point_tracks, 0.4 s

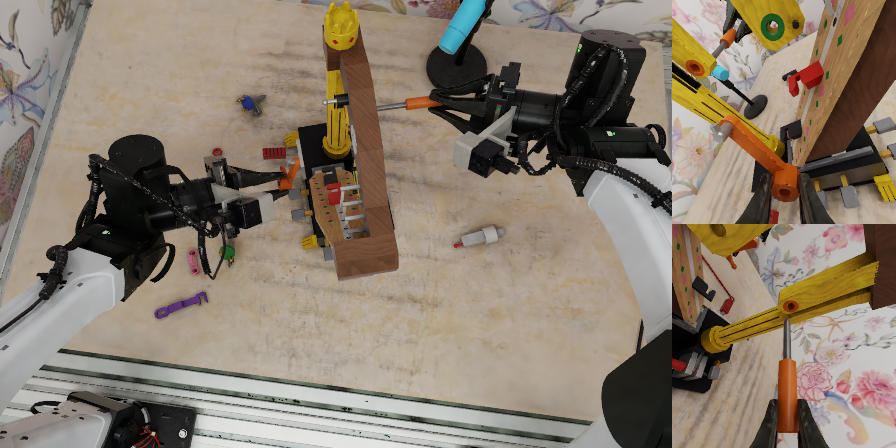R 132 -158 593, -93 -22 28, -6 -67 -74, 13. L -80 -55 637, 90 -23 38, 11 94 32, 19. Camera 764, -1 -25 -97
0: (536.9, 116.5, 0.559)
1: (437.3, 112.7, 0.605)
2: (439.9, 90.2, 0.581)
10: (190.3, 203.2, 0.592)
11: (280.5, 197.9, 0.643)
12: (276.2, 170.4, 0.631)

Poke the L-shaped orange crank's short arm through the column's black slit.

0: (537.4, 116.5, 0.555)
1: (437.6, 108.0, 0.596)
2: (439.2, 94.5, 0.581)
10: (197.5, 175.8, 0.577)
11: (292.6, 167.2, 0.603)
12: (291.2, 154.3, 0.590)
